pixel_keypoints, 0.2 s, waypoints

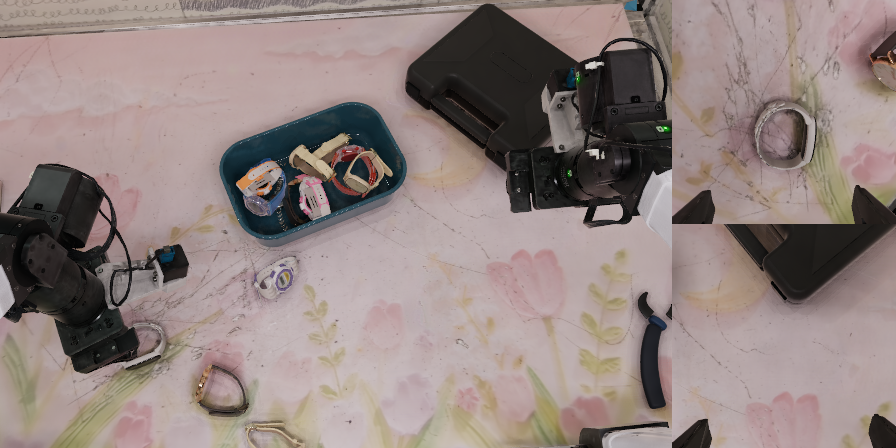R 258 -50 748, -3 2 100, 99 -10 3, 88. L -261 118 742, 12 41 90, 45 79 -42, 76. Camera 813, -2 -42 -91

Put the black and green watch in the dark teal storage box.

R758421500667444500759431500 L222621497285722498270604500
